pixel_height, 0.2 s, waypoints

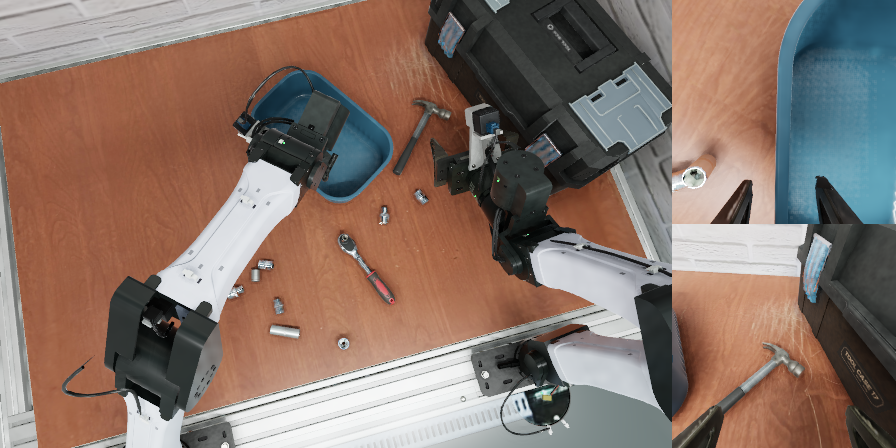R 212 680 294, -23 43 87, 96 -5 28, 87. L -73 717 252, -15 93 34, 67 -16 73, 40. Camera 768, 0 98 21, 100 0 0

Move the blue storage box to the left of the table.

L293168051500500500495
